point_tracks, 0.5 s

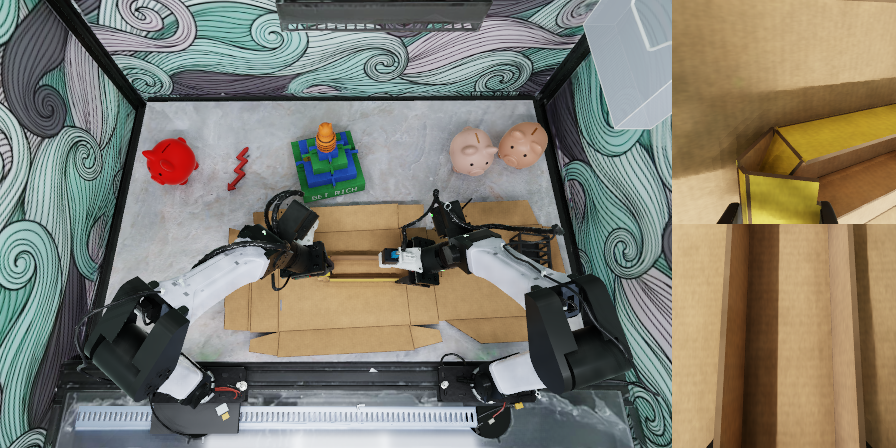R 148 105 891, -57 29 77, -1 -94 35, 56. L -32 99 864, 43 30 85, 90 -20 -39, 37. Camera 893, 0 -35 -94
0: (438.6, 257.3, 0.798)
1: (399.9, 284.6, 0.877)
2: (397.9, 253.0, 0.904)
10: (294.2, 255.1, 0.762)
11: (333.1, 265.2, 0.853)
12: (311.0, 269.1, 0.875)

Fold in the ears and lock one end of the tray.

0: (438.0, 256.9, 0.798)
1: (399.3, 284.3, 0.877)
2: (396.9, 253.2, 0.903)
10: (316.8, 252.6, 0.760)
11: (331.6, 265.8, 0.872)
12: (309.2, 267.5, 0.872)
